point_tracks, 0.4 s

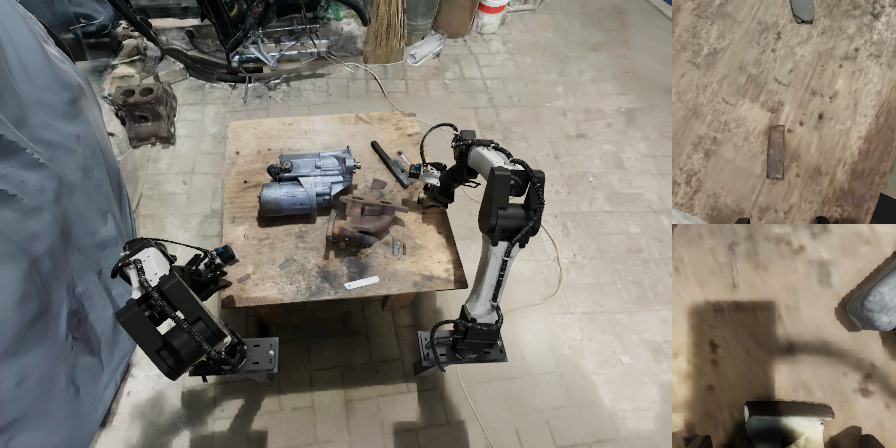R 273 -80 1057, -42 38 82, 21 -84 50, 67. L -279 139 881, 51 15 85, 49 76 -43, 28. Camera 900, 1 -49 -87
0: (453.8, 177.9, 0.958)
1: (425.0, 209.2, 1.036)
2: (427.3, 186.1, 1.079)
10: (183.4, 278.5, 0.779)
11: (228.6, 287.2, 0.871)
12: (221.7, 271.4, 0.891)

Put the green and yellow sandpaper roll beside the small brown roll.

0: (450.5, 180.4, 0.968)
1: (421.8, 210.7, 1.046)
2: (424.9, 187.6, 1.089)
10: (183.4, 278.5, 0.779)
11: (228.6, 287.2, 0.871)
12: (221.7, 271.3, 0.891)
